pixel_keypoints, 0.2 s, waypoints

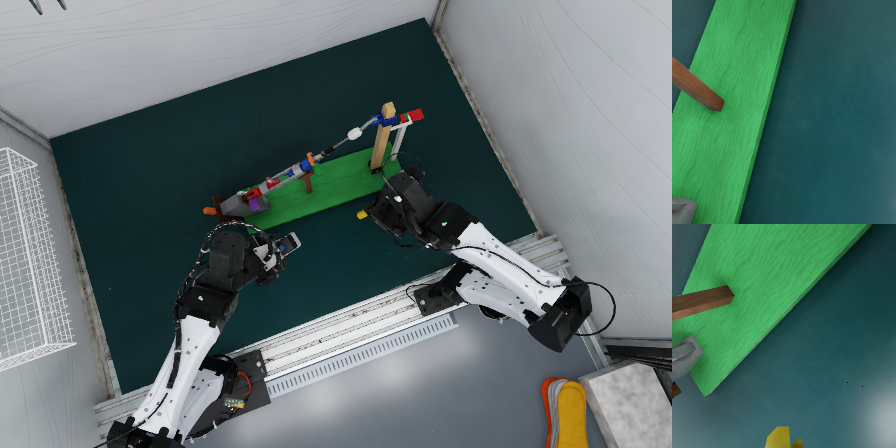R 81 -29 980, -52 -10 85, 71 51 49, 16. L -123 49 949, 53 -36 77, 52 86 5, 41. Camera 1093, 0 -25 -97

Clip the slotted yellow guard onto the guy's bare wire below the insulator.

R556491517514482505519489499 L409568500452548500439518500
